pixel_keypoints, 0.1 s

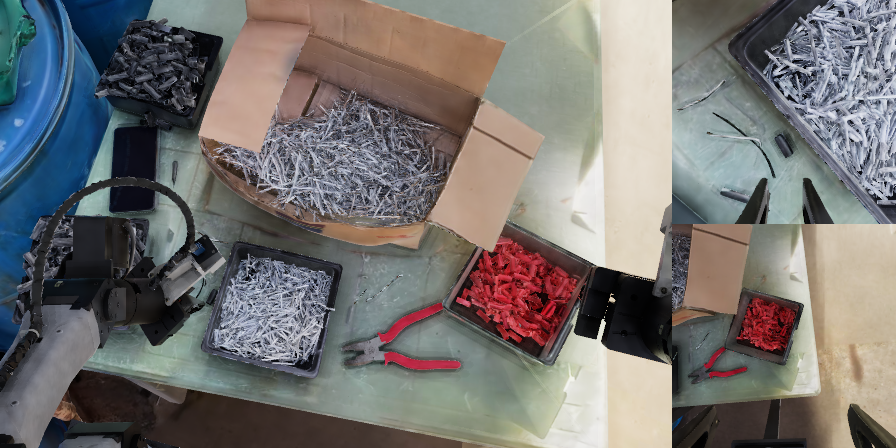R 290 80 596, 11 -6 99, 97 23 -10, 93. L -204 105 871, 40 8 91, 59 74 -32, 26. Camera 896, 0 -39 -92

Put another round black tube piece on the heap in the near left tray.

R853667500738601500857646500 L297616500366632499347590501
